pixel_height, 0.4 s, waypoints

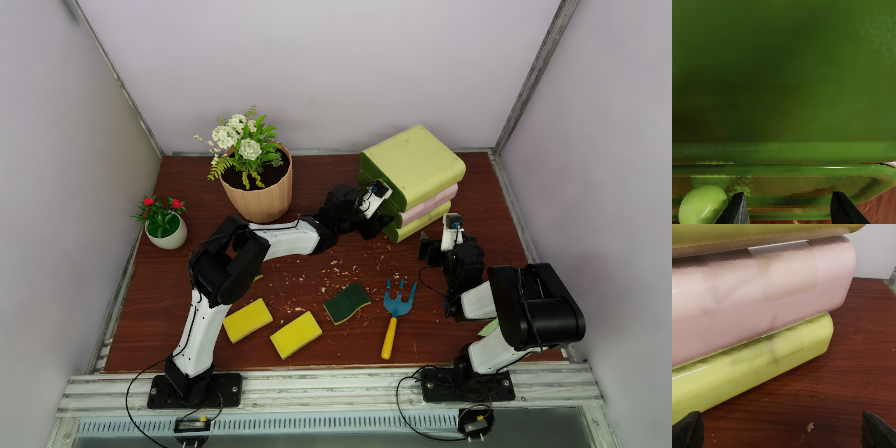R 272 827 519, -2 34 94, 100 -4 3, 89. L 122 800 571, 77 41 49, 54 0 -84, 46. Camera 920, -1 83 56, 100 1 0

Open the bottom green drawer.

R442234093 L367223079499500500499
